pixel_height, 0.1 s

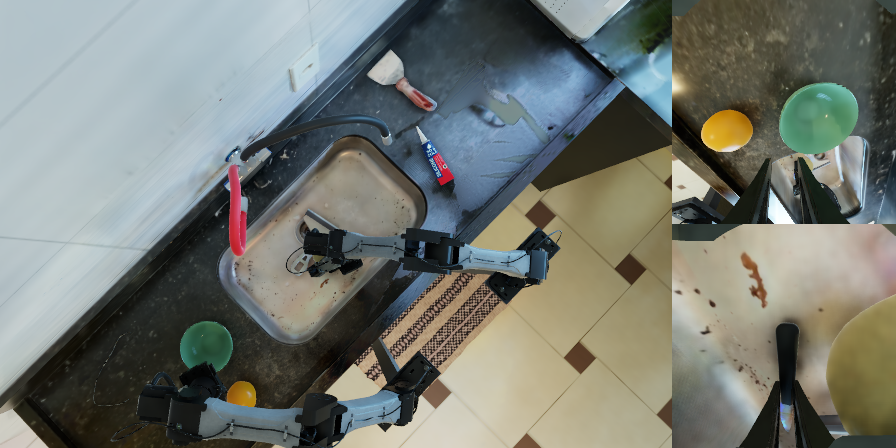R 30 1393 12, 10 97 -21, -45 23 86, 15. L -296 1117 -262, -7 99 8, -47 -10 88, 28. Camera 1409, 0 100 9, 100 0 0

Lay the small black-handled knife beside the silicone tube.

R349261019500500498485 L211377291500500500501
